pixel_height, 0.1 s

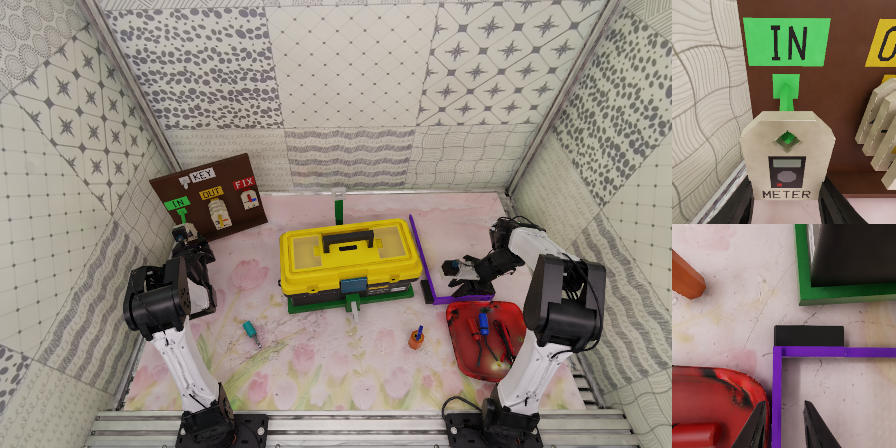R 307 830 427, -54 84 -6, -8 2 100, 28. L -449 799 585, -39 10 91, 92 0 40, 45. Camera 895, -2 78 62, 100 2 0

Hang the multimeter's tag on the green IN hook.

R455289065500500500499 L190234097500500500455
